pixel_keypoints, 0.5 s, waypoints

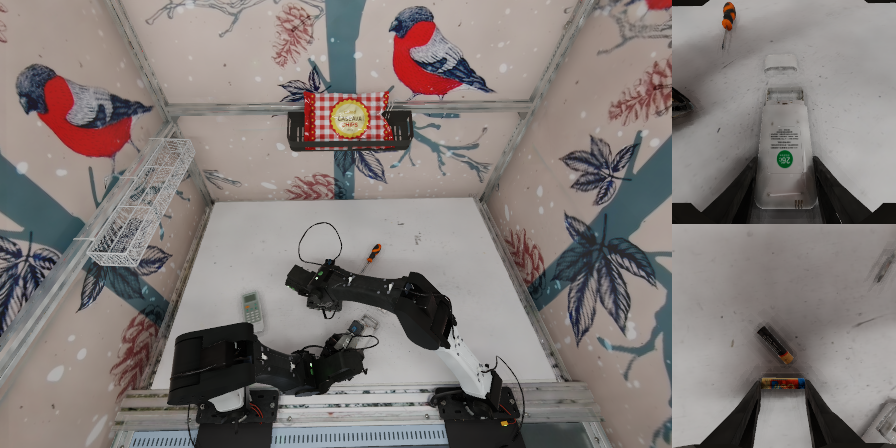R -27 244 913, 5 35 94, 99 9 -9, 44. L 49 350 828, 47 -5 88, 79 47 -39, 54. Camera 875, 0 -64 -77

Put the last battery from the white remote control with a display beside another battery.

R487606489480611491503615490 L497709501525689505509669497
